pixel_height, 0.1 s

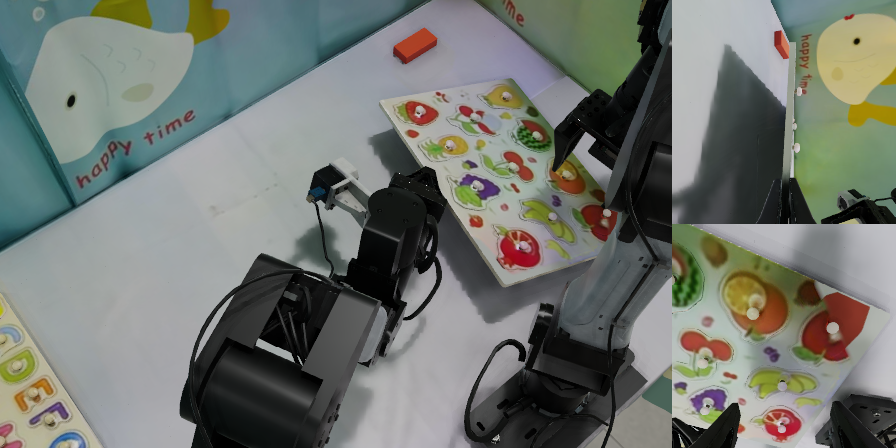R 285 736 503, -22 97 -8, 73 11 -67, 66. L 107 763 524, 35 26 90, 23 -96 19, 7. Camera 827, 0 86 52, 100 0 0

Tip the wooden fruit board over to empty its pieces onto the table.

R584171084504473493488 L426178064500500500498
